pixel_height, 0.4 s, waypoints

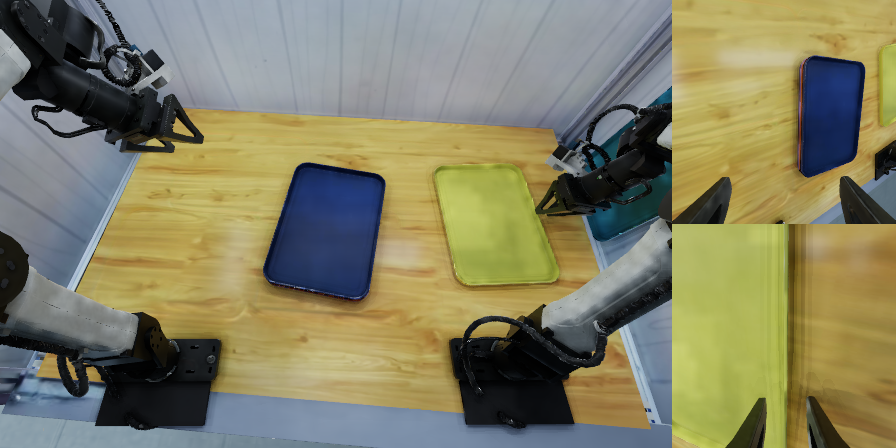R 458 581 328, -32 95 4, 95 31 4, 28. L -261 401 359, 50 84 18, 86 -48 -17, 76. Camera 615, 0 89 45, 100 0 0

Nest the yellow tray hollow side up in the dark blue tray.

R541215021494499501499 L181142214500500500501
